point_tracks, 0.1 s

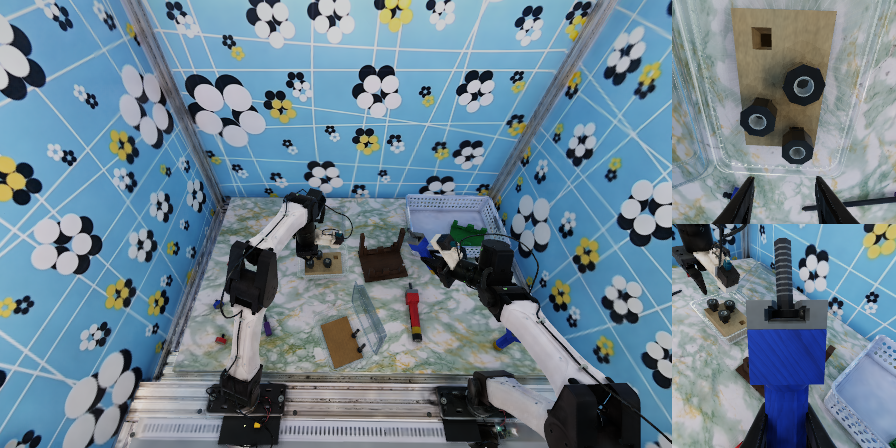R 260 92 808, -63 -26 73, 66 -67 33, 26. L -92 96 947, -1 61 80, 9 79 -60, 40. Camera 896, 0 -64 -77
0: (468.7, 273.0, 0.721)
1: (423.1, 262.3, 0.801)
2: (432.0, 250.8, 0.816)
10: (305.7, 231.9, 0.852)
11: (308.7, 260.8, 0.929)
12: (308.1, 245.3, 0.965)

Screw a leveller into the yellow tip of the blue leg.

0: (469.5, 270.6, 0.721)
1: (426.5, 257.6, 0.807)
2: (430.7, 254.0, 0.816)
10: (305.9, 232.8, 0.848)
11: (308.9, 262.7, 0.922)
12: (308.6, 247.3, 0.960)
